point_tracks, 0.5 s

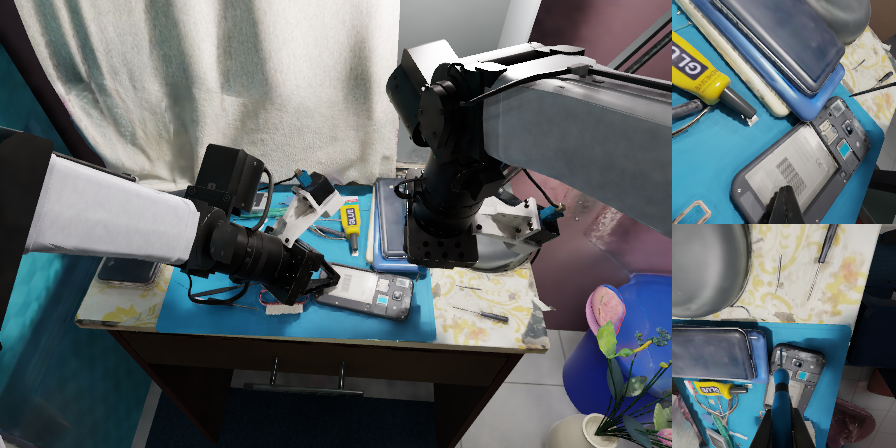R 99 33 533, -4 49 87, -6 87 -49, 12. L -7 70 609, 73 29 62, 54 31 -78, 0. Camera 546, -2 -61 -79
0: (449.6, 195.2, 0.428)
1: (423.0, 240.7, 0.541)
2: (423.9, 266.4, 0.525)
10: (252.6, 255.3, 0.535)
11: (334.8, 281.6, 0.601)
12: (326.5, 275.5, 0.617)

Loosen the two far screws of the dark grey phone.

0: (445.3, 192.5, 0.428)
1: (419.6, 243.1, 0.538)
2: (420.1, 259.0, 0.528)
10: (250.6, 259.7, 0.537)
11: (330.3, 287.0, 0.607)
12: (321.7, 281.0, 0.622)
